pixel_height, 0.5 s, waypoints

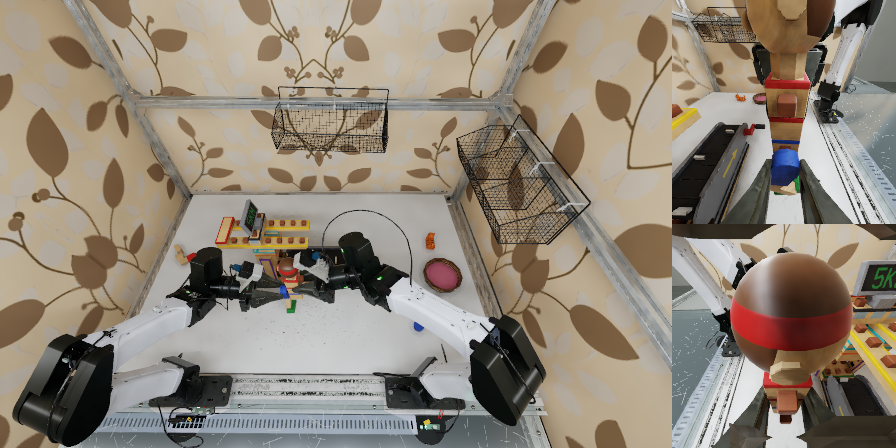R -97 630 318, -94 35 3, 4 1 100, 31. L -149 669 318, 99 16 1, 1 -1 -100, 30. Camera 867, 0 78 63, 100 0 0

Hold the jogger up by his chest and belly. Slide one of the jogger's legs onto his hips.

R291282259507493509475 L284291205506510495475
